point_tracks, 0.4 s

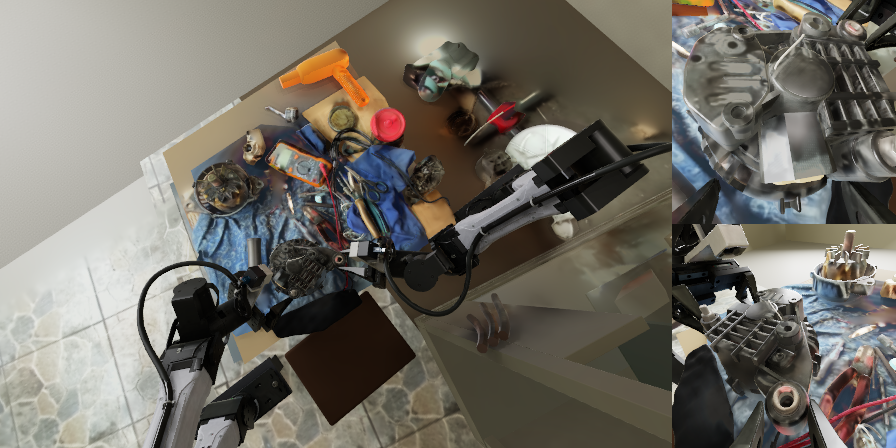R 20 80 692, -94 -3 35, 14 -94 30, 30. L -135 141 708, 64 -35 68, 71 61 -35, 84. Camera 780, 0 -20 -98
0: (400.4, 264.9, 0.651)
1: (343.6, 272.0, 0.685)
2: (346.6, 249.8, 0.700)
10: (228.6, 316.3, 0.626)
11: (290.7, 303.2, 0.690)
12: (261.1, 271.4, 0.726)

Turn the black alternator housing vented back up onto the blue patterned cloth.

0: (395.7, 279.3, 0.649)
1: (339.0, 277.4, 0.682)
2: (340.4, 268.3, 0.687)
10: (231.3, 319.7, 0.623)
11: (292.7, 306.0, 0.690)
12: (264.1, 269.9, 0.711)
